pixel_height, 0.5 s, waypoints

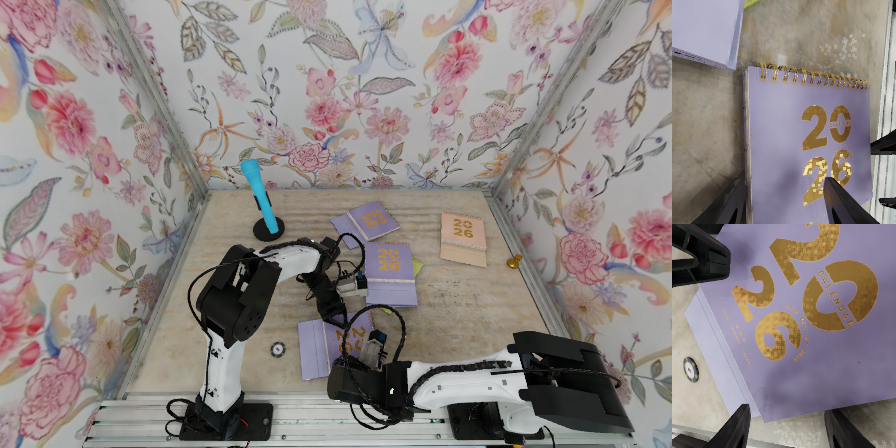R 23 769 166, -37 83 42, 79 52 -34, 52. L 19 769 295, 47 78 -41, 13 -52 -84, 54. Camera 798, 0 77 64, 100 0 0

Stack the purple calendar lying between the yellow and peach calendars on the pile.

R335356058504501509499 L333326050485478503499
